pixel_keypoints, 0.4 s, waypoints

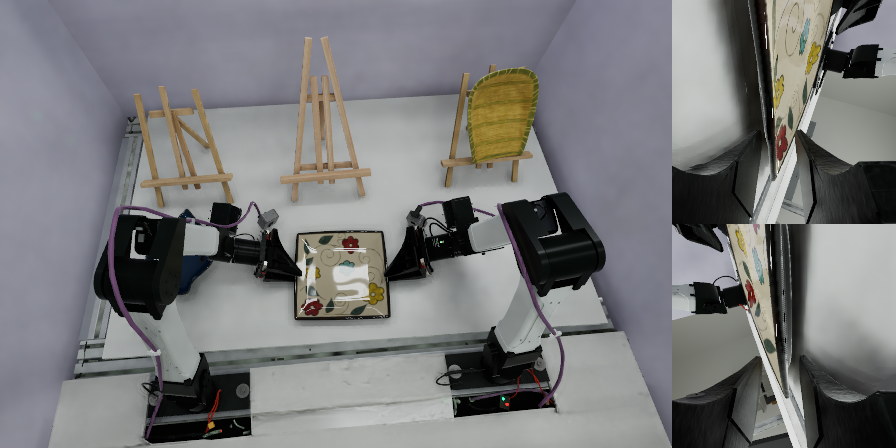R 127 109 915, -93 22 30, 37 45 81, 29. L -94 113 916, 93 17 31, 35 -45 -82, 28. Camera 884, -1 -47 -88

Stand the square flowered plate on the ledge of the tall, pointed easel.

R599555500543563500551575506 L413563497467567503463577497
